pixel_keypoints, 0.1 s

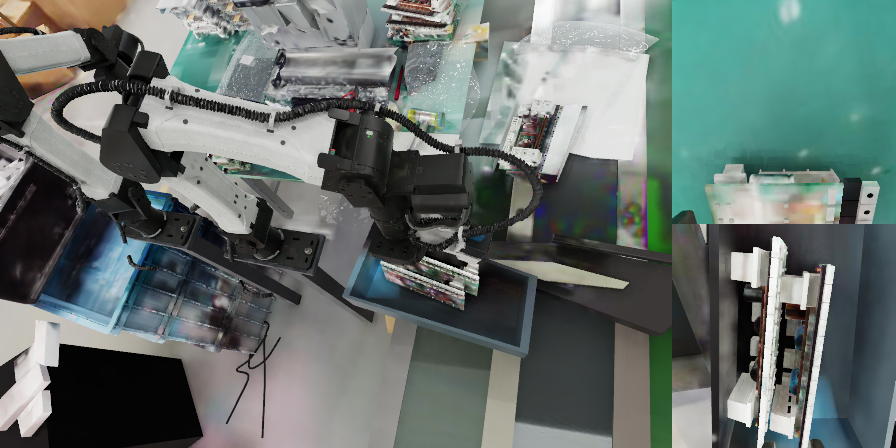R 122 42 595, 38 49 78, -38 86 -35, 15. L -423 -263 991, 32 37 87, 53 -83 16, 93. Camera 668, -32 -38 -87

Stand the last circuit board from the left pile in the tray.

R547456472578504475572536474 L304306516353326514324380511
